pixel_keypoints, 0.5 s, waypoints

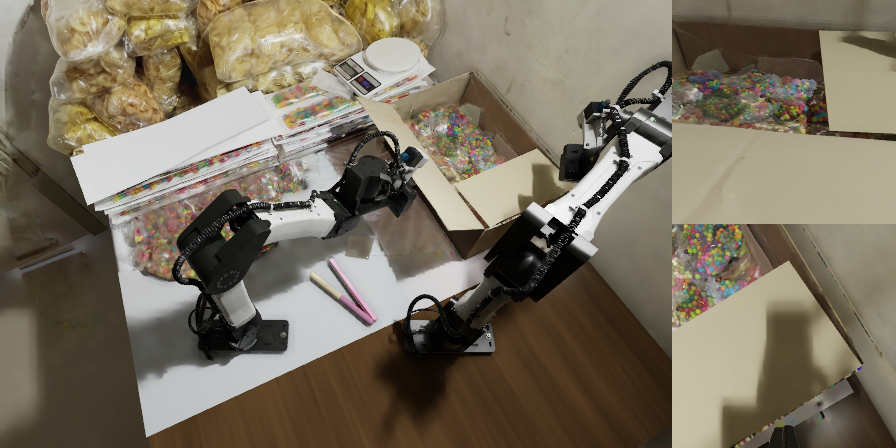R 473 -111 783, 5 -2 100, 99 9 -5, 0. L 185 -93 855, 83 -29 49, 51 74 -44, 0. Camera 896, -1 -48 -88

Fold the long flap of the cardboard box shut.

R786415444738423453749425452 L584404441619406473612397473
